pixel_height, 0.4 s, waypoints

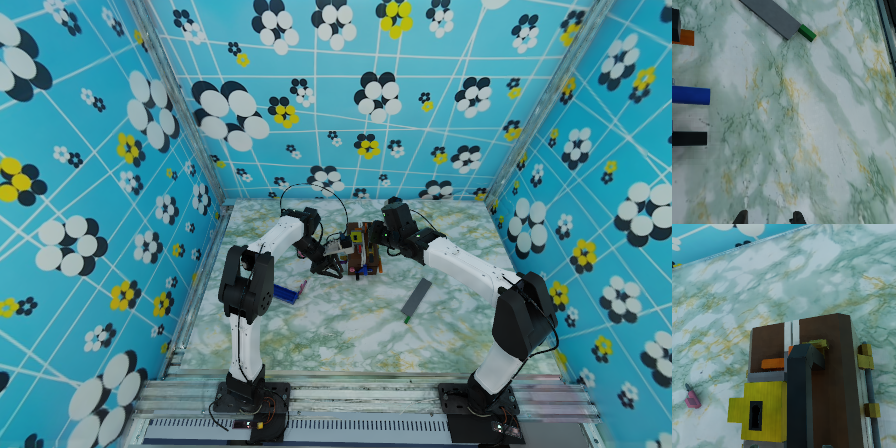R 117 690 551, -33 64 70, 91 42 4, 28. L 3 757 437, 68 68 -29, -8 -32 -94, 21. Camera 883, -1 77 64, 100 1 0

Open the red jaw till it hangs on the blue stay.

R373232176501501498501 L343275139493504493501
